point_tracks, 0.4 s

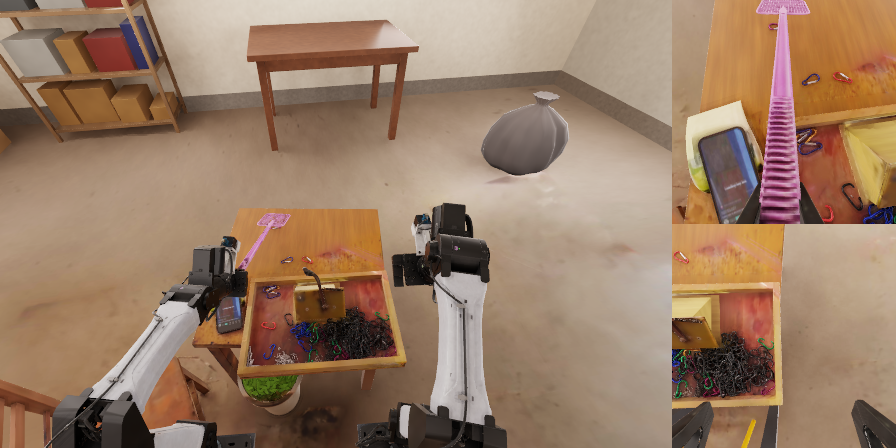R 189 113 690, -3 27 96, 100 -3 3, 95. L -268 145 826, 6 -1 100, 100 6 -6, 21. Camera 876, 0 -70 -72
0: (436.1, 266.2, 0.575)
1: (393.4, 273.9, 0.688)
2: (442.5, 272.2, 0.692)
10: (219.7, 286.0, 0.706)
11: (246.4, 277.2, 0.825)
12: (231.9, 276.1, 0.827)

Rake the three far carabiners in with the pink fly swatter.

10: (227.3, 261.4, 0.756)
11: (248.3, 254.2, 0.875)
12: (241.6, 253.6, 0.876)
